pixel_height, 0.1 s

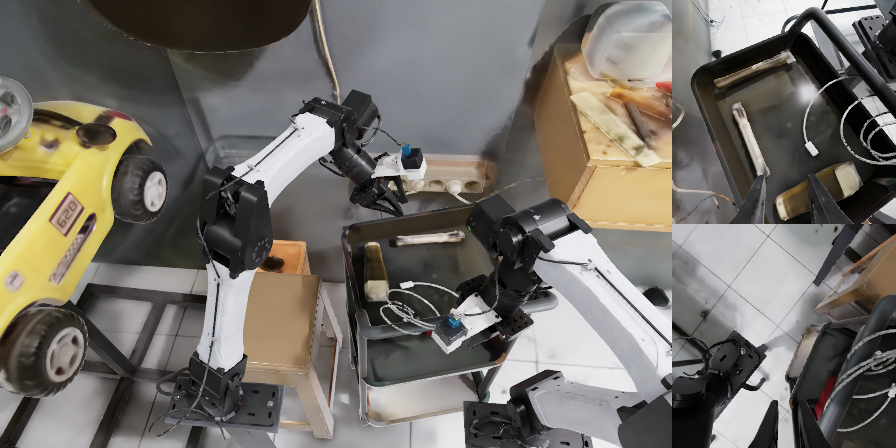R 164 706 310, -34 92 -22, -55 -1 83, 17. L 79 700 583, 66 71 -24, -32 -2 -95, 32. Camera 887, -5 79 61, 100 6 0

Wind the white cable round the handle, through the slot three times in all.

done
